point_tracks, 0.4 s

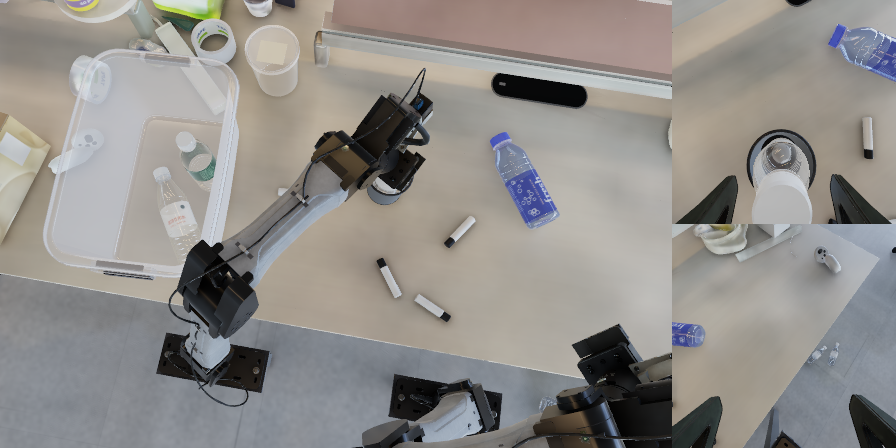R 409 197 710, 62 -11 77, 47 84 -26, 92. L 111 -126 929, 40 -16 90, 74 64 -21, 67. Camera 1064, 0 -24 -97
0: (617.6, 401.1, 0.617)
1: (610.6, 331.5, 0.725)
2: (661.9, 406.6, 0.695)
10: (375.6, 156.8, 0.821)
11: (416.8, 168.5, 0.920)
12: (379.4, 138.9, 0.938)

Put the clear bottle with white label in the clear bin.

0: (617.8, 401.2, 0.617)
1: (610.5, 331.5, 0.725)
2: (661.9, 406.5, 0.695)
10: (372.1, 155.9, 0.825)
11: (405.8, 160.5, 0.927)
12: (385.8, 145.2, 0.938)
